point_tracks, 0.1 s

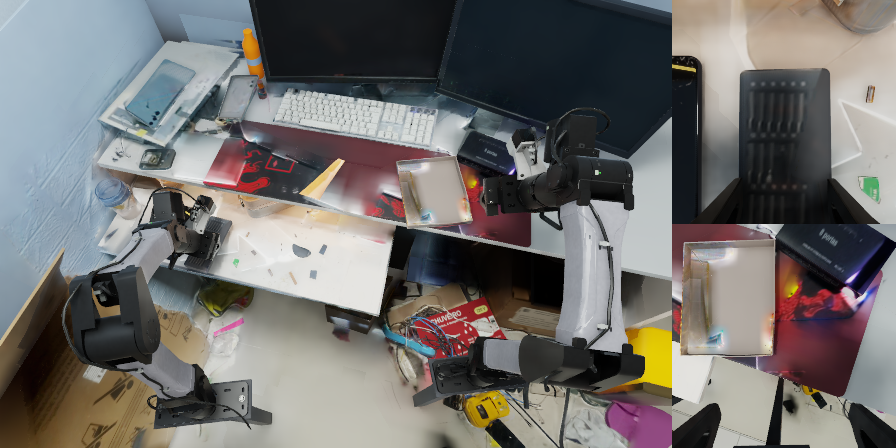R 336 -50 746, -3 3 100, 100 -7 3, 92. L -339 50 1001, 10 10 99, 96 25 -12, 59. Camera 936, -2 -49 -87
0: (543.1, 190.9, 0.626)
1: (479.7, 200.3, 0.744)
2: (536.0, 196.2, 0.748)
10: (184.0, 240.5, 0.882)
11: (220.4, 246.9, 0.996)
12: (192.8, 239.2, 1.006)

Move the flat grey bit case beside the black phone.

10: (173.7, 234.5, 0.889)
11: (211.4, 238.3, 1.002)
12: (188.4, 231.1, 1.013)
